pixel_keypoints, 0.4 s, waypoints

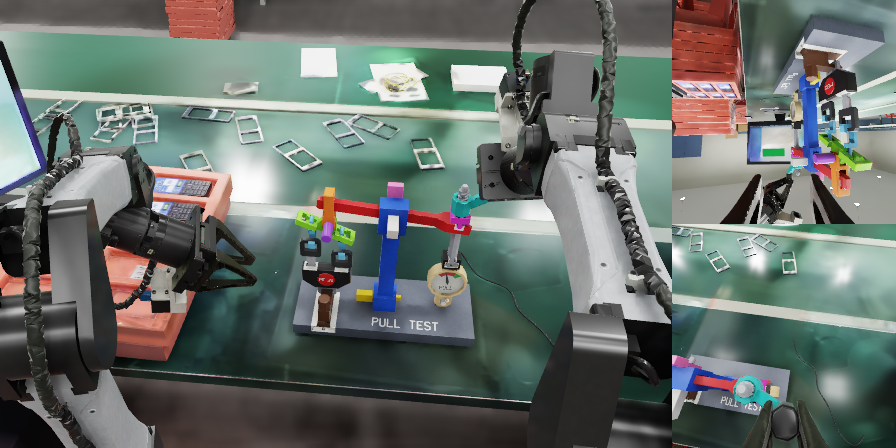R 210 -59 752, -4 2 100, 100 -5 4, 18. L -117 59 769, 81 35 48, -16 -65 74, 36. Camera 730, 0 -76 -64

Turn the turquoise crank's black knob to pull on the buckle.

R699399507656416506671416505 L325521500410544502412592498
